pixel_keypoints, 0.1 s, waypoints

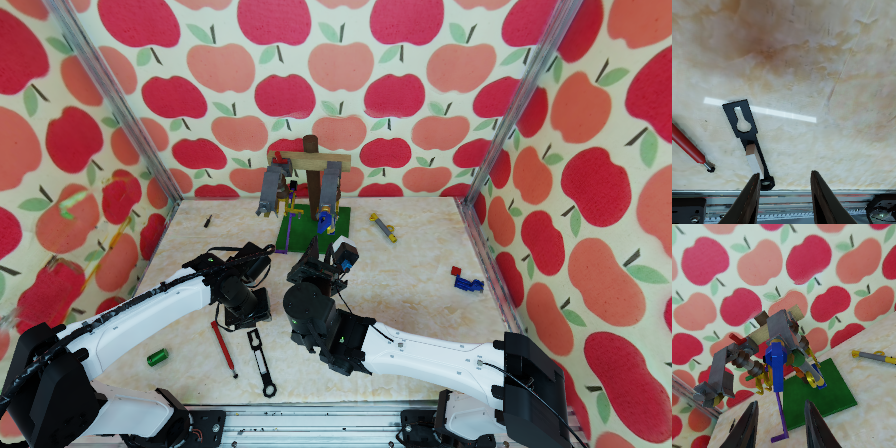R -28 46 580, 10 -76 65, 83 42 36, 35. L -189 240 703, 18 63 75, 94 -33 6, 39. Camera 798, 0 -65 -76

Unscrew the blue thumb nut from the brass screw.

R478610491473521489498538496 L400630512425667491405682475
